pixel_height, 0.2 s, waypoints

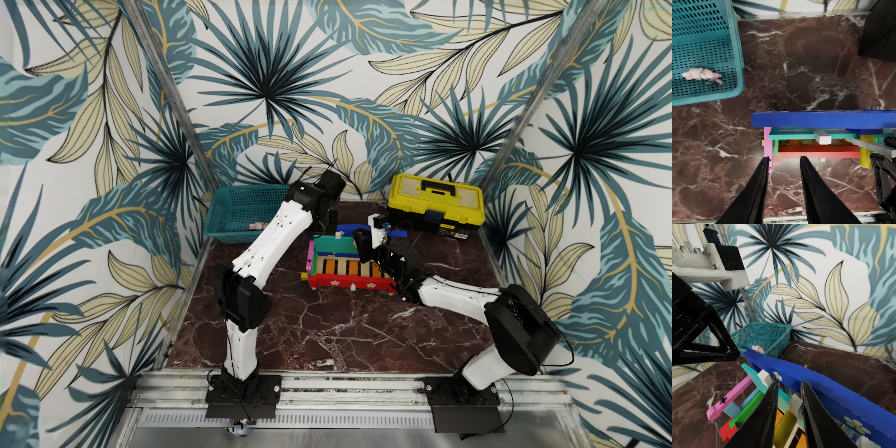R 84 662 503, -56 13 81, 82 17 54, 26. L -34 644 506, 2 91 41, 100 1 -6, 34. Camera 893, 2 78 63, 100 -2 0

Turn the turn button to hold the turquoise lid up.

R358234226499499498501 L320228250500500500501
